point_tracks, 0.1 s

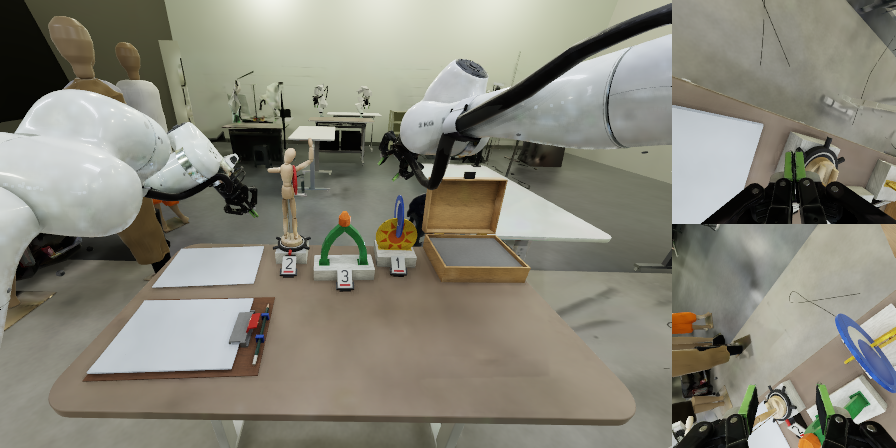R 158 -162 813, -29 40 87, 62 77 -15, 57. L -286 -35 945, 40 63 66, 76 -63 15, 0. Camera 555, 1 -89 -46
0: (409.6, 143.9, 0.708)
1: (380.5, 160.6, 0.819)
2: (396.9, 179.6, 0.807)
10: (231.5, 189.4, 0.865)
11: (256.3, 212.3, 0.946)
12: (251.7, 215.9, 0.943)

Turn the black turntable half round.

0: (426.7, 141.1, 0.723)
1: (398.3, 160.4, 0.836)
2: (417.5, 176.6, 0.822)
10: (243.2, 199.8, 0.899)
11: (270.8, 217.1, 0.977)
12: (267.1, 221.2, 0.977)
